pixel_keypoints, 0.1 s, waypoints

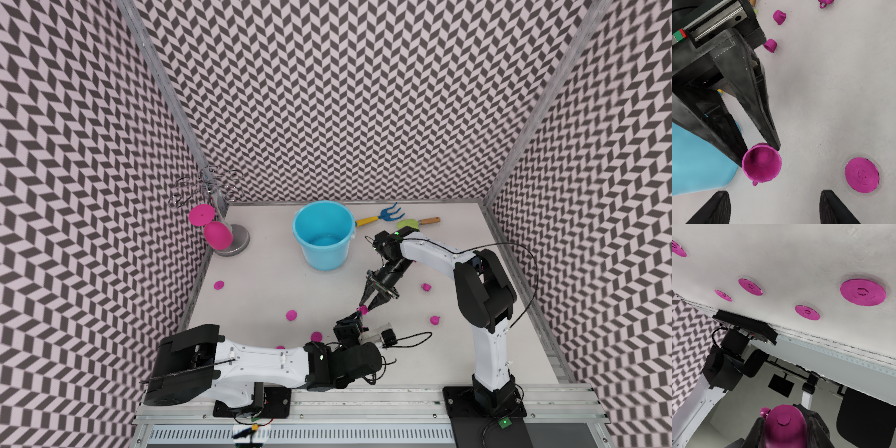R 86 237 796, -59 80 9, 80 59 3, 25. L 70 270 751, 37 -31 88, 38 91 16, 51. Camera 887, -2 -64 -77

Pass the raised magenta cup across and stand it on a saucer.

R554573500524616500535627499 L511692501530660502519625497
